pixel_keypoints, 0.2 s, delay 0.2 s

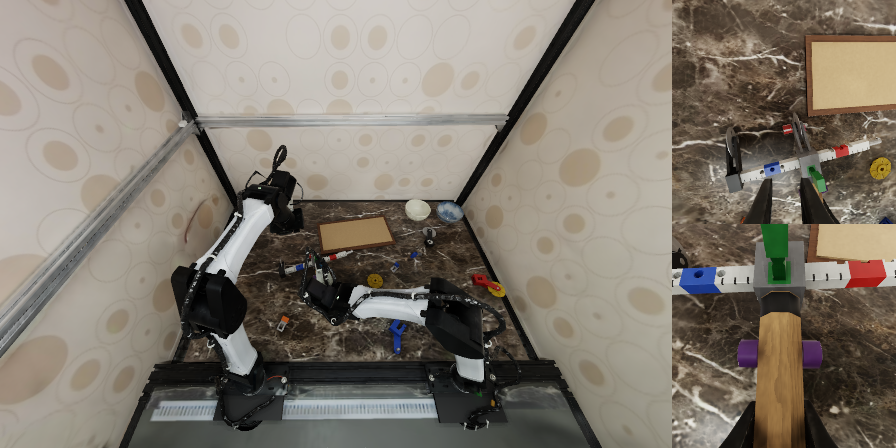R -42 224 764, -21 1 98, 95 -21 21, 28. L -142 18 738, 10 34 94, 98 -18 -4, 21. Camera 799, 0 -63 -77

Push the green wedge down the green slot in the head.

R494612503486596507491594499 L447489501463507501455510501
